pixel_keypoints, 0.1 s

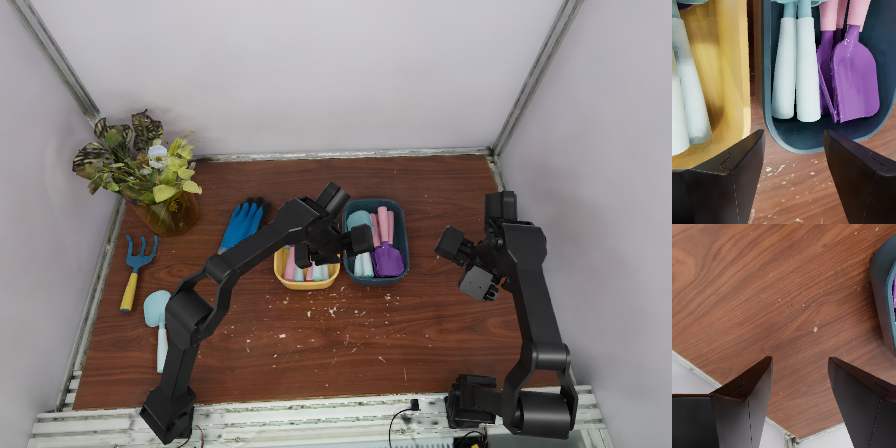R 297 90 880, 1 26 97, -87 -47 13, 35. L 23 82 961, 44 42 80, 90 -26 -35, 37. Camera 967, 1 -53 -84

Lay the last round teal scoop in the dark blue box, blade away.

R654546500644569500624553499 L459539478495560484471569484
